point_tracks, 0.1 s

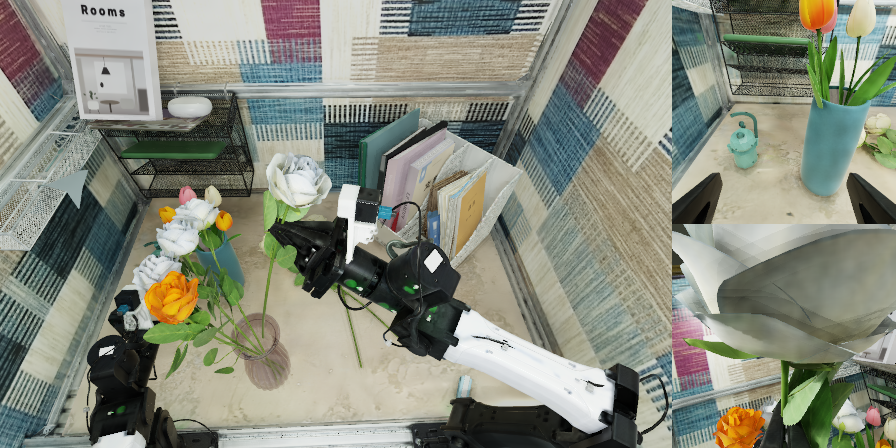R -73 5 460, -86 -48 -18, 18 -61 78, 4. L -375 153 761, -5 -71 70, 100 -4 3, 92. Camera 886, 0 -63 -78
0: (358.2, 270.7, 0.481)
1: (276.5, 233.7, 0.450)
2: (282.1, 222.3, 0.469)
10: (141.6, 349.7, 0.677)
11: (186.9, 294.6, 0.763)
12: (133.5, 297.0, 0.760)

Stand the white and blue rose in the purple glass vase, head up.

0: (346.9, 267.9, 0.509)
1: (269.0, 232.6, 0.485)
2: (273.8, 224.2, 0.501)
10: (141.5, 349.7, 0.677)
11: (186.9, 294.6, 0.763)
12: (133.5, 297.0, 0.760)
